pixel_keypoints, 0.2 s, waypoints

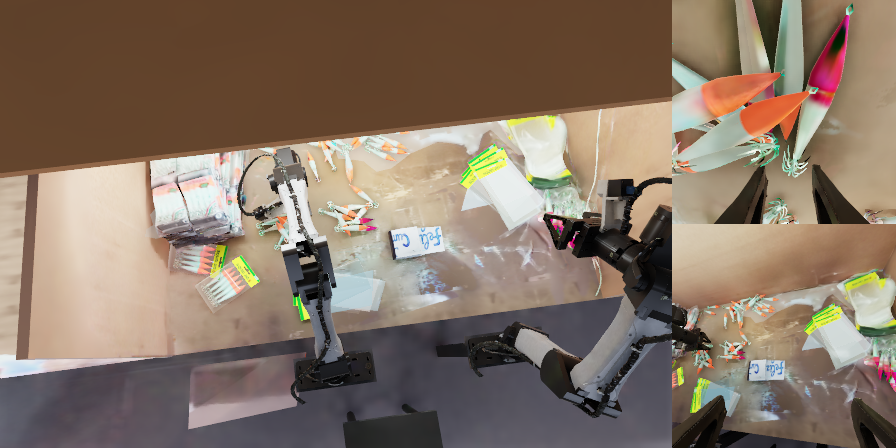R 449 -11 864, -30 -48 83, 95 -4 31, 93. L -106 -33 1272, 1 31 95, -30 -91 30, 35. Camera 1239, 0 -28 -96

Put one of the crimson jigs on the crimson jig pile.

R782540501708494501753490501 L459458493460469493465491496
